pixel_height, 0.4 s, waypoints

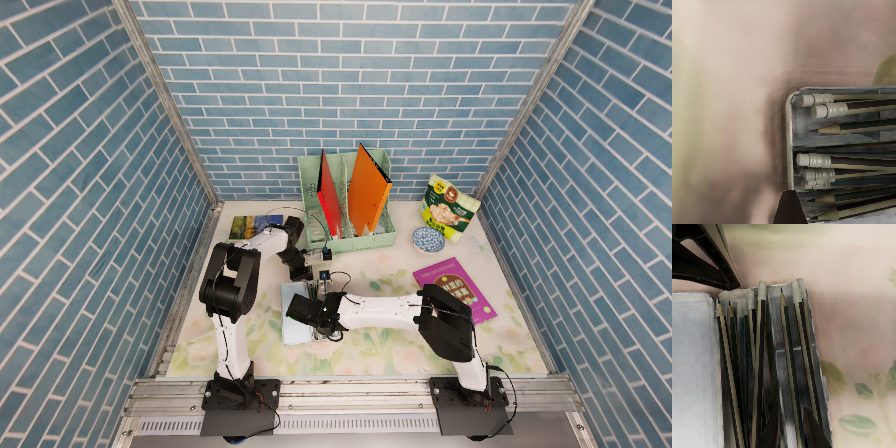R -18 818 351, -1 81 59, 100 -4 8, 15. L -79 846 461, 40 92 -7, 18 -15 -97, 0. Camera 885, 1 77 64, 100 -1 0

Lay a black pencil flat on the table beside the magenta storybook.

R320302077508504510499 L310280031497500502500
